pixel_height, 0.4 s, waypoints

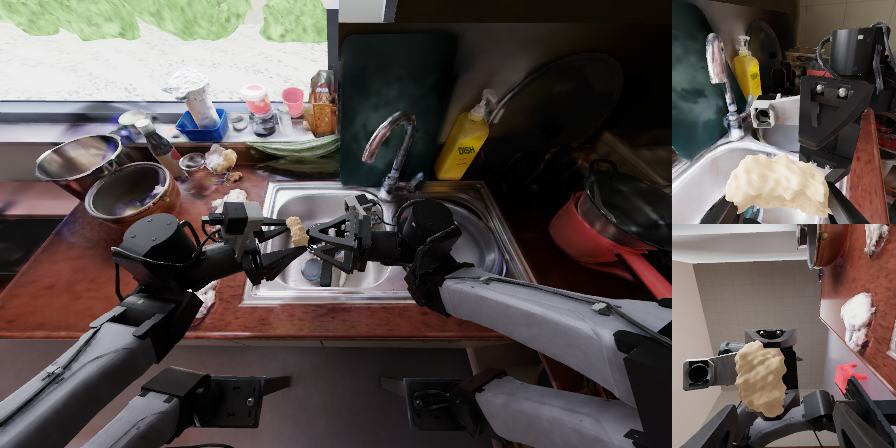R -31 350 193, -100 1 8, 1 100 -2, 70. L -75 338 196, 91 10 41, 41 2 -91, 54. Camera 760, 0 83 55, 100 0 0

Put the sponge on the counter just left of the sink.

R357249411505506493501 L256245379455497536459
